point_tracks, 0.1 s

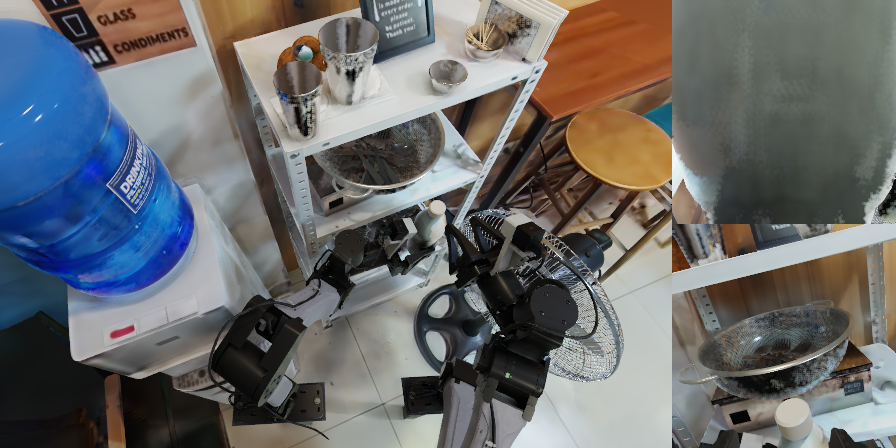R 212 5 627, -36 -83 43, 91 -21 36, 48. L 187 32 817, 94 -29 15, 33 84 -42, 61. Camera 458, -2 -50 -87
0: (504.3, 293.1, 0.576)
1: (447.9, 231.6, 0.615)
2: (480.3, 222.8, 0.639)
10: (370.7, 255.9, 0.800)
11: (430.8, 255.3, 0.800)
12: (414.8, 223.0, 0.834)

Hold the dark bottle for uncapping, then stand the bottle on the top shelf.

0: (503.6, 304.7, 0.569)
1: (454.3, 237.5, 0.616)
2: (483.2, 239.0, 0.649)
10: (368.2, 260.2, 0.819)
11: (422.4, 252.4, 0.832)
12: (414.9, 236.1, 0.848)
